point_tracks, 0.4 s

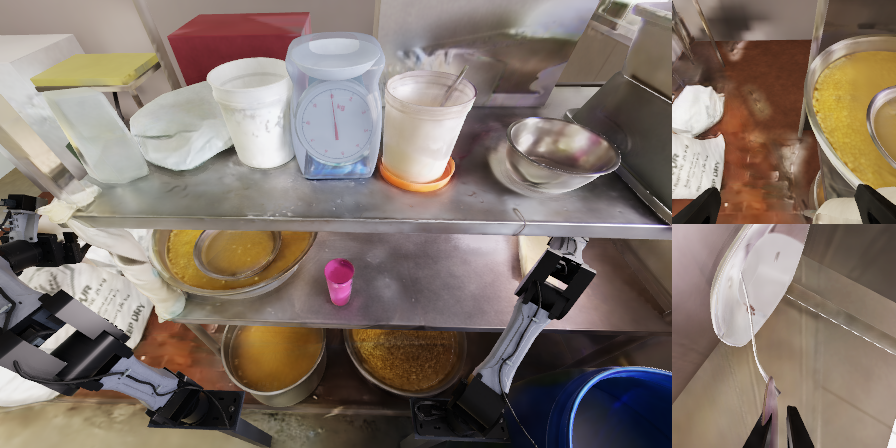R 802 -31 914, 77 -26 58, -8 -95 -31, 11. L -607 32 649, 4 -28 96, 100 1 -4, 92. Camera 810, -3 -67 -74
0: (574.6, 224.0, 0.844)
1: (584.3, 218.9, 0.919)
2: (586.1, 209.8, 0.909)
10: (10.8, 258.4, 0.534)
11: (94.2, 238.1, 0.647)
12: (46.9, 237.5, 0.651)

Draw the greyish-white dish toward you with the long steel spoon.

0: (588.7, 240.8, 0.809)
1: (595.9, 234.8, 0.886)
2: (597.6, 228.8, 0.880)
10: (10.8, 258.4, 0.534)
11: (94.2, 238.1, 0.647)
12: (47.0, 237.4, 0.651)
